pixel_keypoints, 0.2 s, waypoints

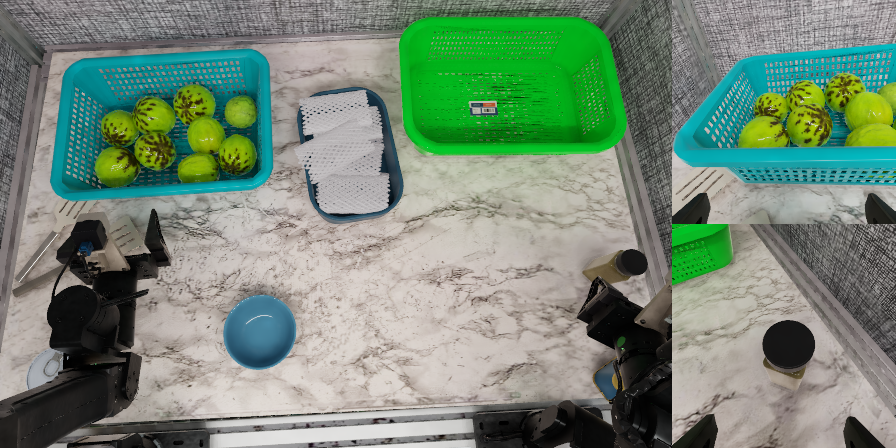R 423 106 629, 35 -49 80, 89 45 -11, 76. L -331 -5 661, -16 -88 45, 98 -10 15, 93. Camera 750, 0 -28 -96

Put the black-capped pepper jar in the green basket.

R814694483761590496821638494
